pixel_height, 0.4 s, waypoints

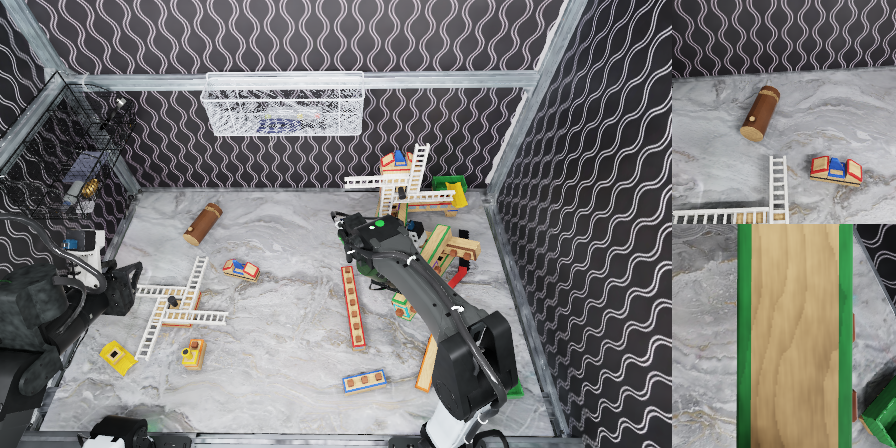R 161 718 399, 56 80 20, 75 -40 -53, 31. L -385 576 355, 10 43 90, 99 -1 -10, 45. Camera 914, -1 79 62, 100 1 0

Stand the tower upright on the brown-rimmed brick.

R404275220488462483469 L124268338500500500501
